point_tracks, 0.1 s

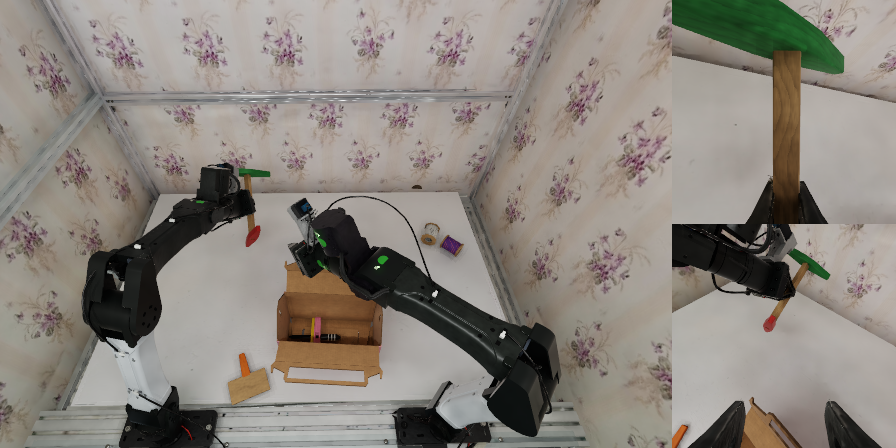R -72 36 731, -56 -20 80, 75 -53 39, 57. L -249 -60 968, 23 -14 96, 94 -23 -26, 15. Camera 885, 1 -65 -76
0: (333.5, 256.0, 0.635)
1: (288.6, 250.7, 0.716)
2: (316.5, 231.1, 0.746)
10: (226.6, 207.1, 0.852)
11: (254.6, 201.6, 0.963)
12: (244.0, 204.6, 0.972)

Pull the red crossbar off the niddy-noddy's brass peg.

0: (334.4, 251.0, 0.630)
1: (288.8, 241.2, 0.710)
2: (318.2, 222.9, 0.738)
10: (230.2, 200.7, 0.793)
11: (260.2, 197.3, 0.903)
12: (255.1, 201.8, 0.909)
